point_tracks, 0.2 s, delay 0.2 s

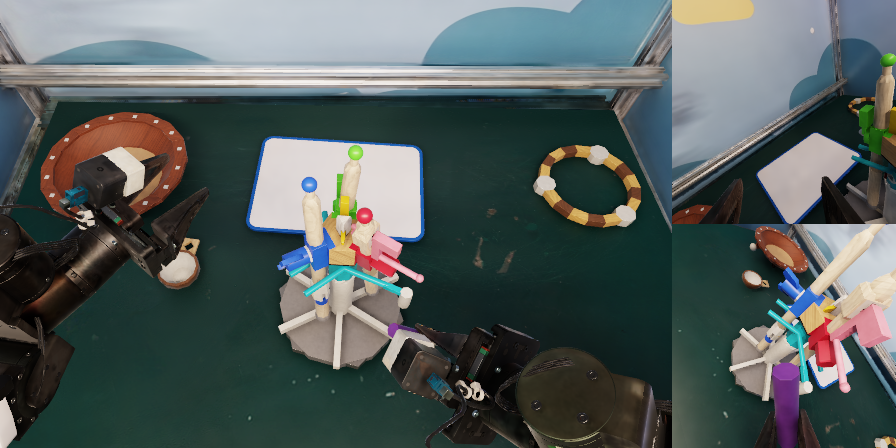R 89 117 488, -57 -30 77, 43 -90 -3, 12. L -171 -46 530, 61 -67 42, 77 63 -12, 58. Camera 703, 1 -54 -84
0: (531.6, 413.4, 0.396)
1: (418.7, 356.1, 0.488)
2: (433.0, 326.9, 0.487)
10: (85.3, 259.3, 0.479)
11: (204.2, 203.9, 0.525)
12: (151.1, 159.1, 0.534)

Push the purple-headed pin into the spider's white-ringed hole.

0: (544.7, 403.2, 0.384)
1: (426.4, 327.2, 0.466)
2: (436.4, 309.1, 0.463)
10: (85.2, 259.2, 0.479)
11: (204.1, 203.9, 0.525)
12: (151.2, 159.1, 0.534)
